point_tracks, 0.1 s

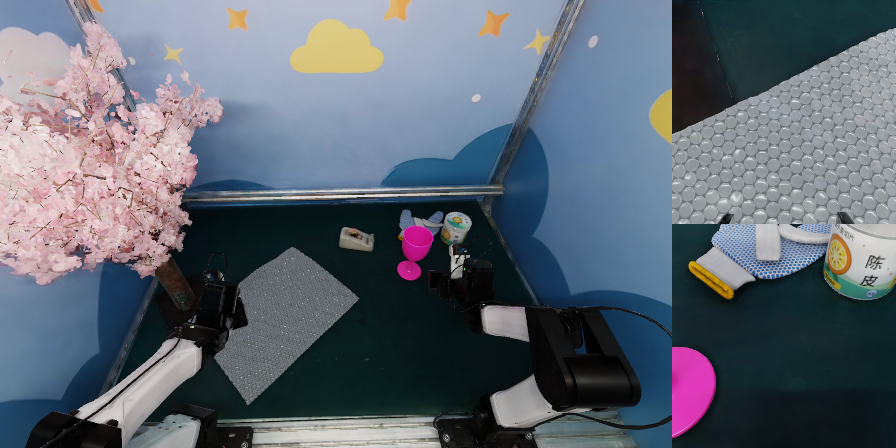R 325 144 892, -1 -23 97, 100 -3 0, 97. L -282 224 810, -18 0 98, 95 -25 18, 45. Camera 812, -1 -70 -72
0: (465.0, 292.2, 0.775)
1: (427.6, 274.3, 0.892)
2: (467.9, 273.0, 0.892)
10: (220.8, 323.1, 0.692)
11: (241.7, 305.1, 0.816)
12: (216.5, 312.5, 0.804)

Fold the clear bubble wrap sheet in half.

10: (217.8, 333.3, 0.672)
11: (230.0, 322.5, 0.793)
12: (208.6, 332.9, 0.773)
